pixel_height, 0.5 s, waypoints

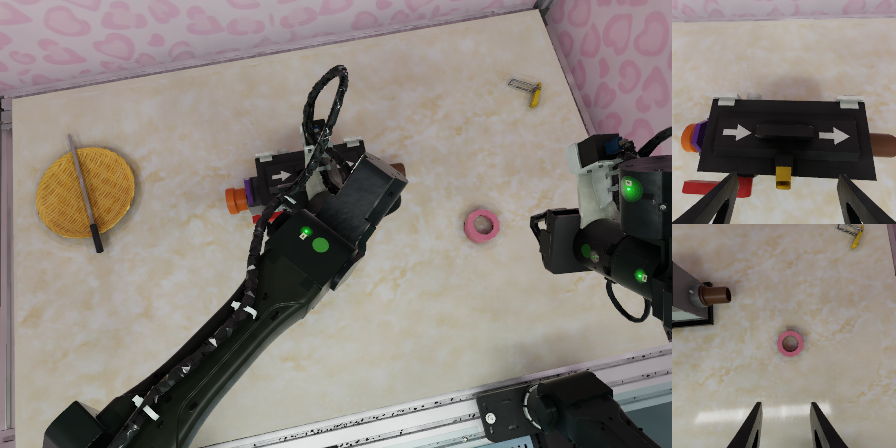R 276 528 154, -11 85 51, 99 6 10, 34. L -21 597 232, -15 73 67, 98 0 21, 70. Camera 767, 0 96 28, 100 0 0

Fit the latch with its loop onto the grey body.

R548209224505504498492 L320185169501499500499
